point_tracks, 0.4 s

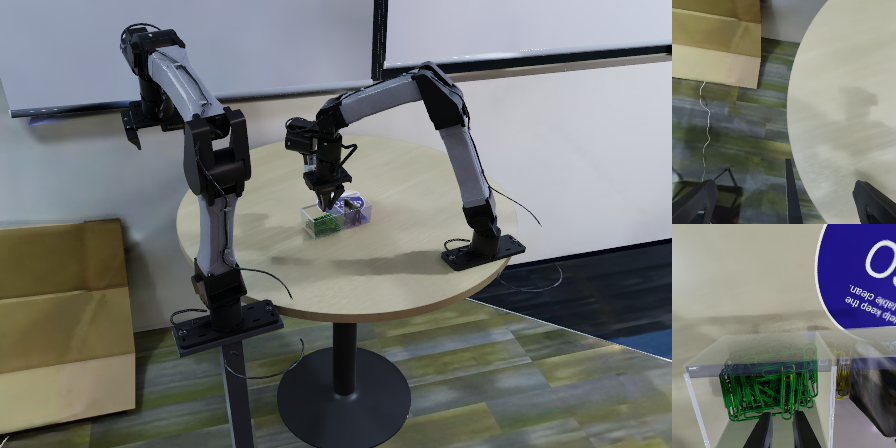R -24 -46 1465, -6 78 62, 90 -23 38, 15. L -359 -176 1230, -17 51 84, 92 -22 32, 92. Camera 815, 0 -84 -54
0: (328.6, 164.0, 1.391)
1: (319.7, 206.8, 1.458)
2: (332.5, 203.7, 1.472)
10: (157.3, 99.0, 1.128)
11: (189.2, 134.1, 1.247)
12: (134.3, 143.7, 1.212)

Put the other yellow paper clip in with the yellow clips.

0: (327.8, 169.1, 1.398)
1: (319.5, 211.8, 1.465)
2: (332.1, 208.6, 1.478)
10: (157.4, 99.0, 1.128)
11: (189.3, 134.1, 1.247)
12: (134.3, 143.7, 1.212)
